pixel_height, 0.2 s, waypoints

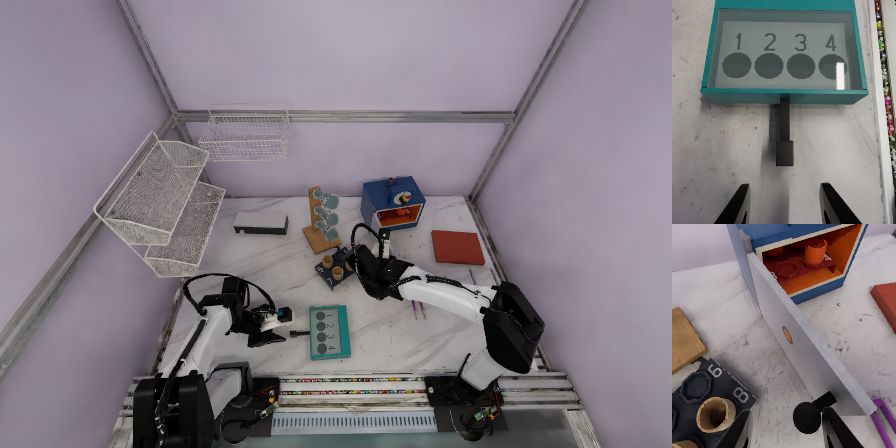R 137 735 463, 19 59 79, 97 0 -23, 46. L -152 819 262, 64 76 5, 8 0 -100, 42. Camera 882, 1 78 63, 100 -1 0

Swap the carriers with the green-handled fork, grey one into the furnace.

R400250187483502492501 L282331063499500501501
